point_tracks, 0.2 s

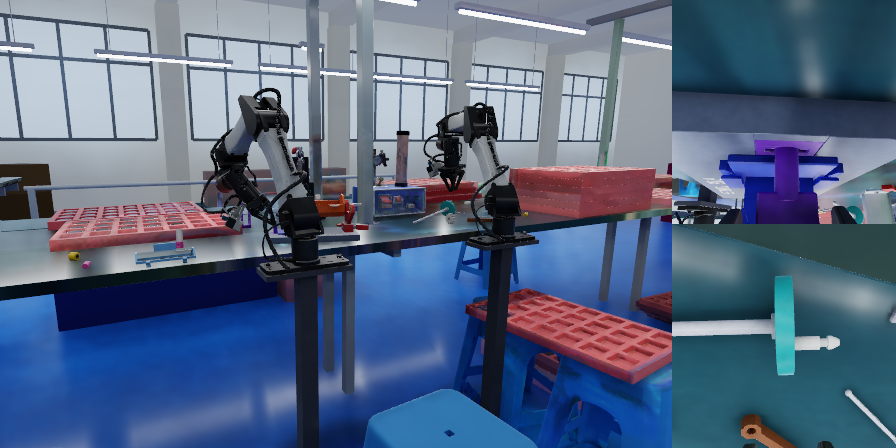R 464 -143 1674, 12 95 28, 74 -27 62, 27. L -200 -10 1305, 59 75 29, -26 -17 95, 40. Camera 288, 0 -98 -18
0: (451.6, 158.0, 1.641)
1: (449.4, 189.4, 1.660)
2: (456.1, 186.8, 1.689)
10: (246.1, 190.5, 1.270)
11: (270.2, 219.1, 1.333)
12: (272.4, 222.2, 1.277)

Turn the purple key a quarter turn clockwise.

0: (451.6, 158.0, 1.641)
1: (449.4, 189.4, 1.660)
2: (456.0, 186.8, 1.689)
10: (246.1, 190.1, 1.269)
11: (270.5, 218.5, 1.333)
12: (272.7, 221.6, 1.275)
